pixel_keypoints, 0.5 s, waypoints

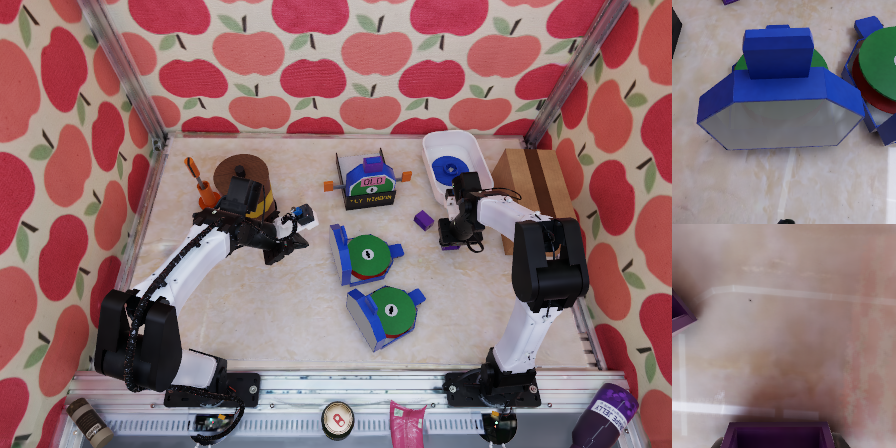R 306 44 1077, -3 36 93, 100 -6 5, 46. L -74 45 903, 72 20 67, 22 84 -49, 0. Camera 963, 1 -51 -86

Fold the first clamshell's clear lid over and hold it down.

R630498483613524485620523483 L432513513476531513474520513
